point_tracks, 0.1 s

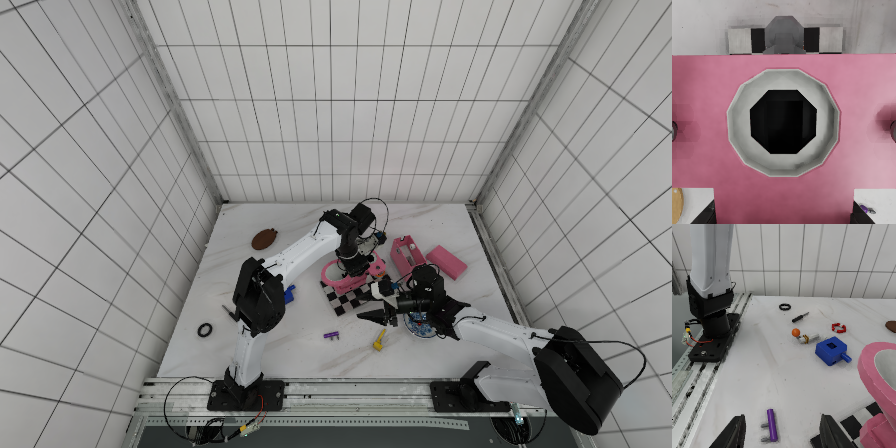R 68 223 730, -98 15 16, -1 -76 64, 47. L 59 131 851, 22 53 81, 45 68 -57, 62. Camera 882, 0 -64 -76
0: (406.7, 302.1, 0.711)
1: (362.3, 319.2, 0.708)
2: (360.4, 295.2, 0.751)
10: (347.6, 247.9, 0.753)
11: (361.5, 276.0, 0.827)
12: (348.7, 255.8, 0.875)

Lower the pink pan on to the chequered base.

0: (406.7, 302.2, 0.711)
1: (362.3, 319.4, 0.708)
2: (360.4, 295.1, 0.752)
10: (347.4, 247.0, 0.749)
11: (358.1, 269.9, 0.836)
12: (351.7, 259.8, 0.859)
